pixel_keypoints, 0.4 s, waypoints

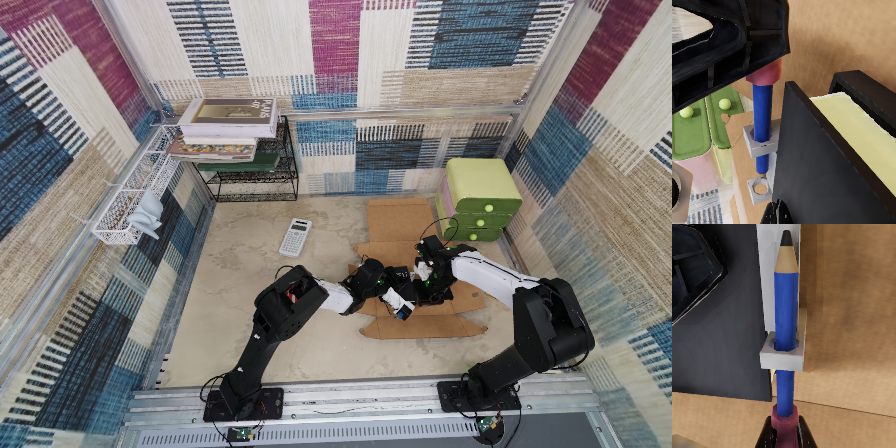R 264 239 868, -11 66 75, 99 0 15, 12. L 220 182 922, 84 -5 53, -35 70 63, 0. Camera 883, -3 -63 -78

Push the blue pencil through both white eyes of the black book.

R601587501583616504589615502 L538596502564591506567585507
